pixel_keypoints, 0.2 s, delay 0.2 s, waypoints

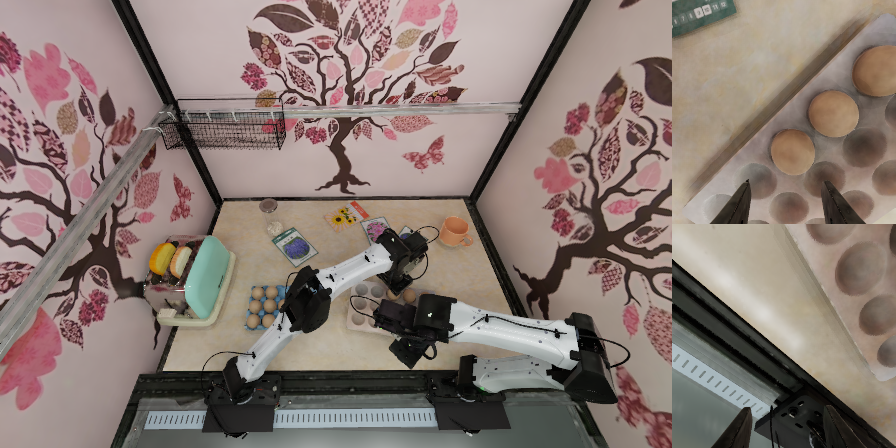R 186 335 713, 1 64 77, 71 -55 45, 49. L 185 196 873, 18 54 82, 58 62 -53, 50. Camera 888, -1 -64 -77

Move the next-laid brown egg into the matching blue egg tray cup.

R580666501563702503577676498 L559570504566603506553582500
